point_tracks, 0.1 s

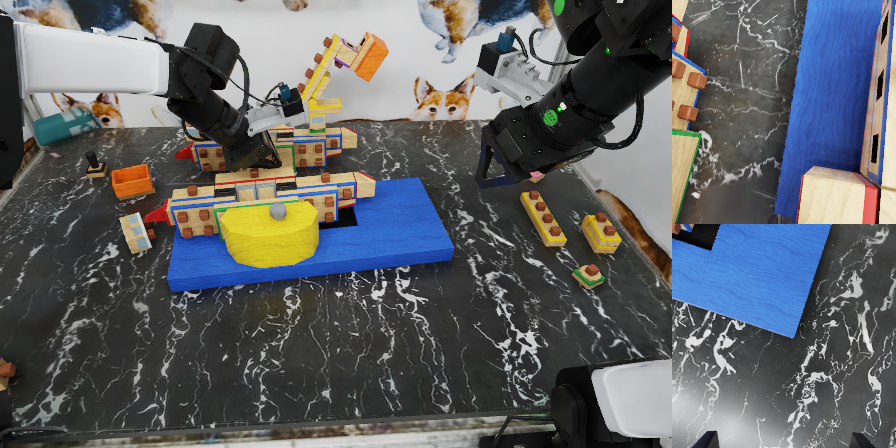R 197 -62 501, -22 39 89, 89 -30 35, 59. L -103 -103 716, 53 37 77, 29 77 -57, 0. Camera 505, 0 -74 -67
0: (580.6, 105.5, 0.394)
1: (479.1, 180.1, 0.487)
2: (530.2, 162.4, 0.515)
10: (221.8, 122.6, 0.624)
11: (275.7, 166.2, 0.710)
12: (273.2, 158.0, 0.722)

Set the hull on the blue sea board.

0: (586.2, 104.1, 0.399)
1: (486.8, 179.7, 0.493)
2: (537.3, 161.6, 0.520)
10: (226.4, 135.0, 0.627)
11: (278.6, 183.6, 0.706)
12: (276.5, 175.9, 0.719)
